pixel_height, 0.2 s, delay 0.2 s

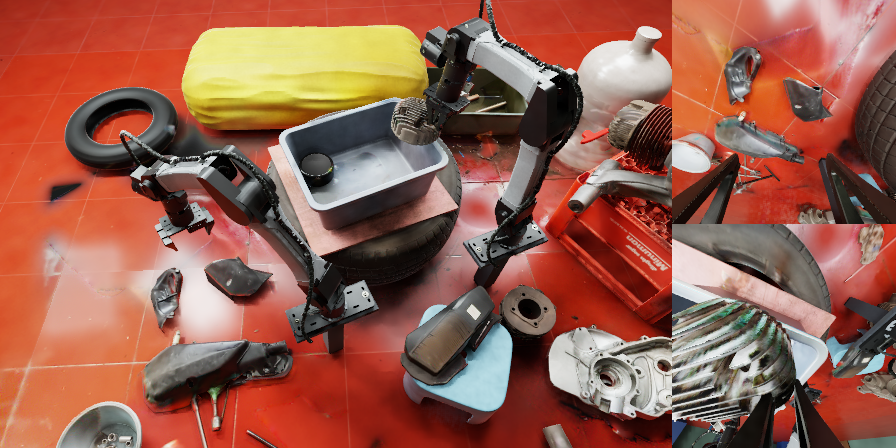R 248 768 856, -13 99 -5, 72 6 -69, 20. L -392 945 625, -2 100 -4, 82 4 57, 88. Camera 1207, -1 82 58, 100 1 0

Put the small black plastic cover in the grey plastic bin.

R393137418505450502480 L166269185511526499505
